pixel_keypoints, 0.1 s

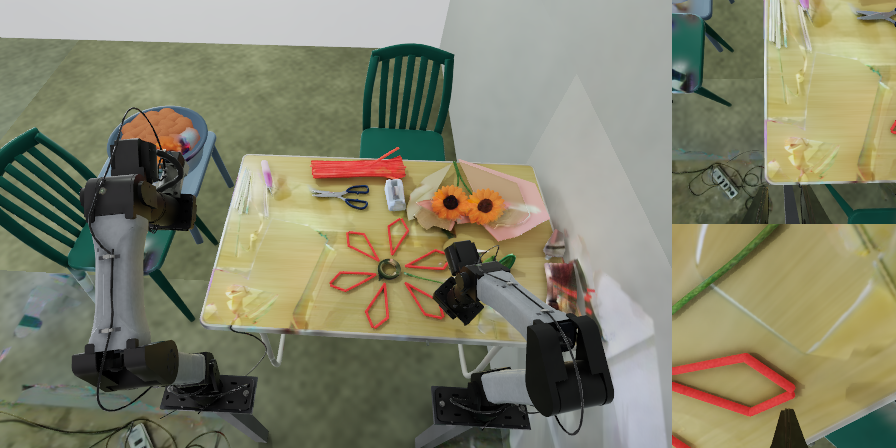R 284 216 992, -3 45 89, 67 67 -32, 0. L -310 -15 810, 6 10 99, 100 3 -6, 21. Camera 985, -1 -57 -82

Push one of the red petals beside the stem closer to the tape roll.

R626613519611635512616643511 L322477500362490500340489500
